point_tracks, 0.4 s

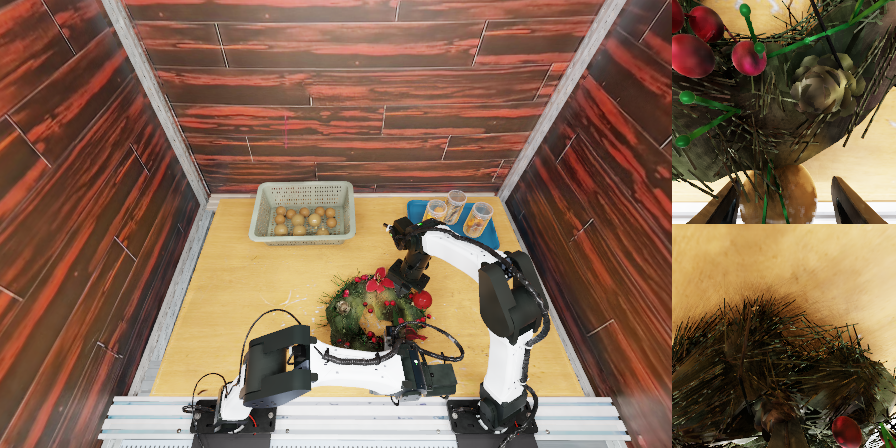R 184 201 903, -17 76 63, 79 49 -38, 0. L 133 379 783, 1 36 93, 100 -1 -1, 66. Camera 892, -1 -64 -77
0: (413.3, 265.8, 0.827)
1: (396.8, 291.8, 0.906)
2: (402.8, 295.7, 0.899)
10: (397.6, 380.5, 0.671)
11: (406.5, 375.4, 0.782)
12: (372.2, 375.4, 0.783)

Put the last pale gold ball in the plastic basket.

0: (412.0, 270.9, 0.849)
1: (398.1, 296.3, 0.929)
2: (404.2, 300.1, 0.921)
10: (396.3, 381.0, 0.669)
11: (405.0, 374.8, 0.782)
12: (370.6, 374.5, 0.782)
